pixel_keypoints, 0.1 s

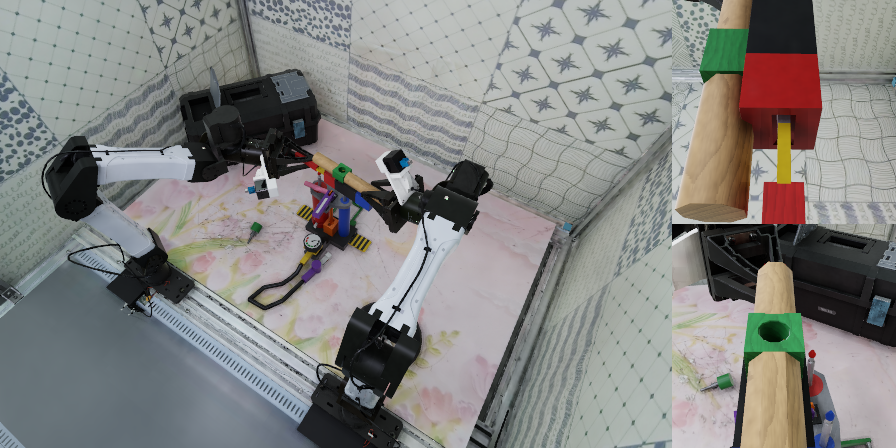R 71 -65 781, -72 -34 60, 65 -64 42, 24. L -62 -140 867, 98 17 -11, 0 55 83, 14. Camera 964, 0 -55 -84

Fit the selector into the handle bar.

R587480500533455506538446494 L421395499473413496472400502
